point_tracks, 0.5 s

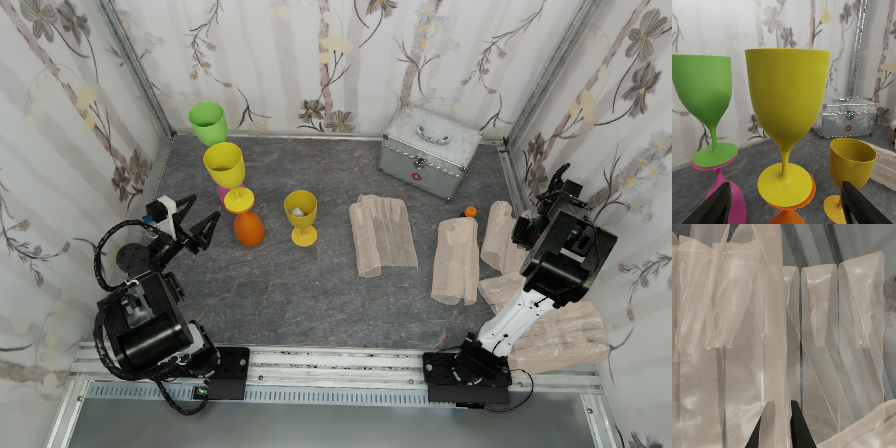R 508 59 1038, 6 38 92, 91 37 -21, 11. L -298 -35 857, 61 -72 33, 79 51 -33, 74. Camera 951, 1 -53 -85
0: (542.2, 229.7, 0.927)
1: (517.0, 243.6, 1.042)
2: (528.4, 247.9, 1.035)
10: (163.0, 248.0, 0.817)
11: (217.8, 219.0, 0.841)
12: (189.5, 198.1, 0.873)

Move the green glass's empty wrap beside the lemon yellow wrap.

0: (542.4, 229.4, 0.925)
1: (519.1, 244.1, 1.039)
2: (526.6, 246.8, 1.034)
10: (163.0, 248.0, 0.818)
11: (217.8, 219.0, 0.842)
12: (189.5, 198.1, 0.873)
